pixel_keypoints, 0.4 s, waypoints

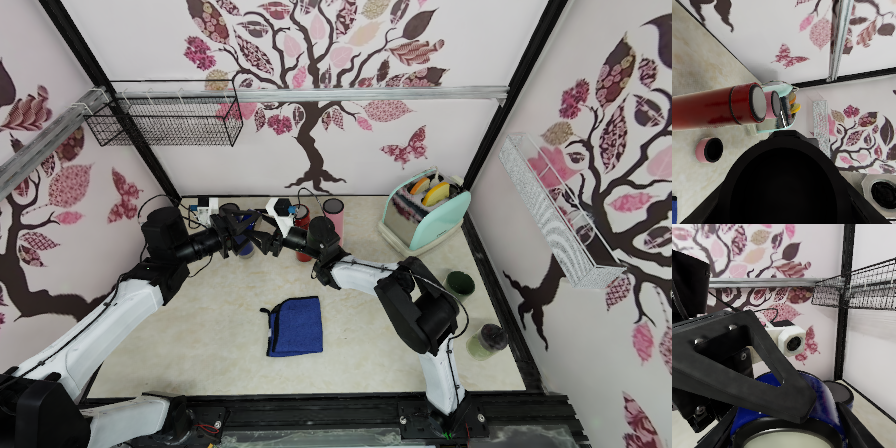R -204 -2 673, -94 -34 0, 26 -72 64, 63. L -204 0 672, 74 -36 56, 28 -59 -76, 64. Camera 798, 0 -64 -77

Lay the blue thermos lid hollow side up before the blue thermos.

R463522498413505514421487475 L367529499417491523416506477
